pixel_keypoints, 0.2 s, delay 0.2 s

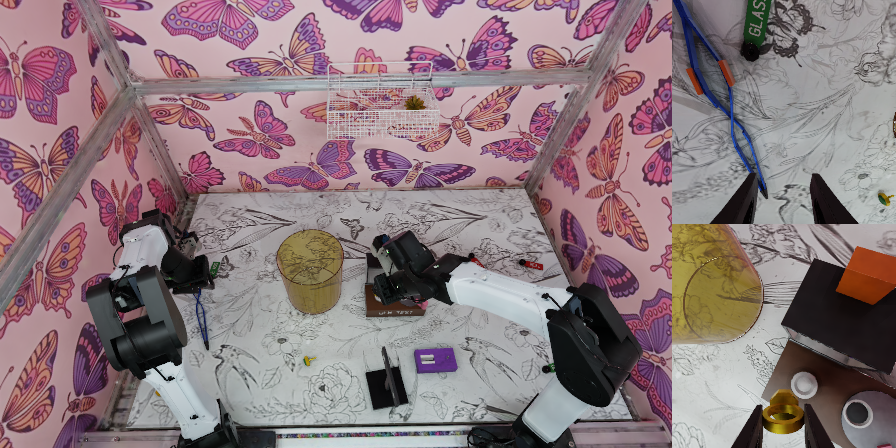R 108 154 879, -36 25 90, 87 -25 42, 27. L -327 156 901, 21 54 81, 96 -26 -8, 38. Camera 887, -2 -64 -77

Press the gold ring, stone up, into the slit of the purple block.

R582585462534595437546592446 L349577441395587448379588466
